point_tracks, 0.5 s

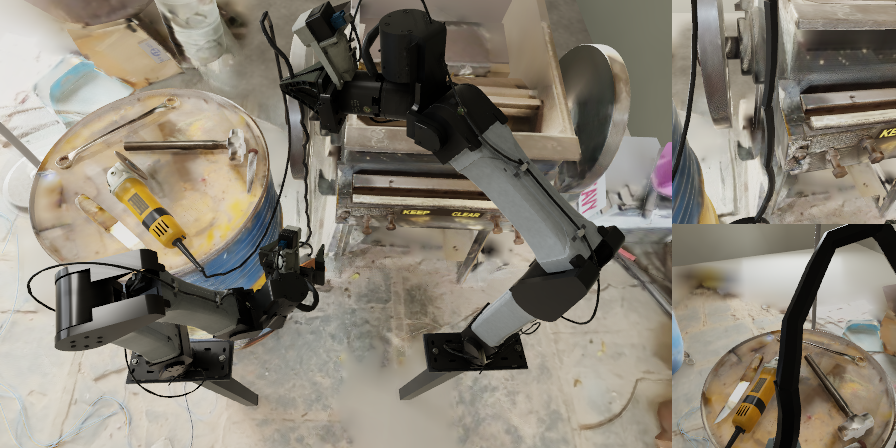R -67 -196 566, -93 -20 32, 34 -82 46, 5. L -74 47 859, 25 -68 69, 97 18 -17, 91. Camera 880, 2 -48 -88
0: (369.3, 94.1, 0.527)
1: (285.5, 91.8, 0.560)
2: (292.3, 80.3, 0.571)
10: (282.6, 289.5, 0.776)
11: (326.5, 250.7, 0.849)
12: (277.5, 240.7, 0.868)

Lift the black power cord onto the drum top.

0: (369.3, 94.1, 0.527)
1: (286.2, 90.6, 0.561)
2: (291.7, 81.4, 0.570)
10: (287.1, 274.1, 0.848)
11: (328.1, 241.9, 0.925)
12: (282.7, 228.6, 0.937)
